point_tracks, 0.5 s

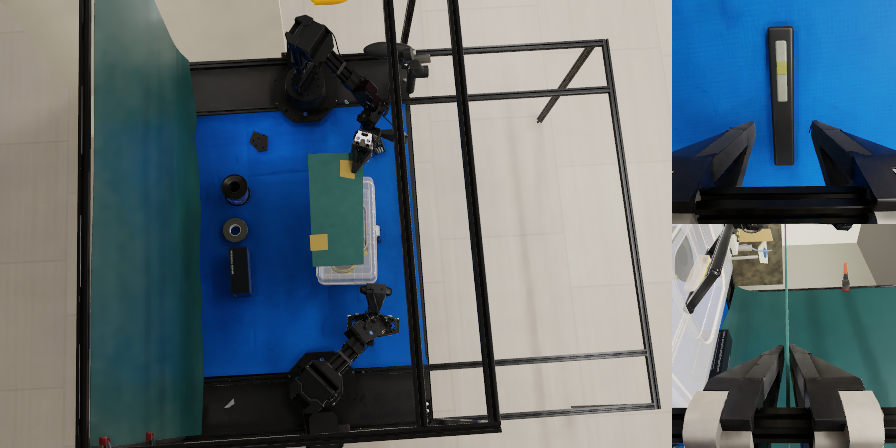R 56 -156 2412, -28 93 -25, -1 -26 -97, 2. L 107 301 2508, -1 10 100, 100 6 0, 40. Camera 2556, 0 -22 -98
0: (366.8, 132.6, 2.441)
1: (355.4, 171.2, 2.422)
2: (355.5, 168.8, 2.401)
10: (373.9, 325.5, 2.388)
11: (381.8, 325.1, 2.508)
12: (361.8, 323.9, 2.508)

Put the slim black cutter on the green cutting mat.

0: (320.1, 134.1, 2.449)
1: (308.6, 172.6, 2.430)
2: (308.5, 170.5, 2.411)
10: (372.3, 325.7, 2.422)
11: (379.8, 325.6, 2.541)
12: (360.2, 324.6, 2.541)
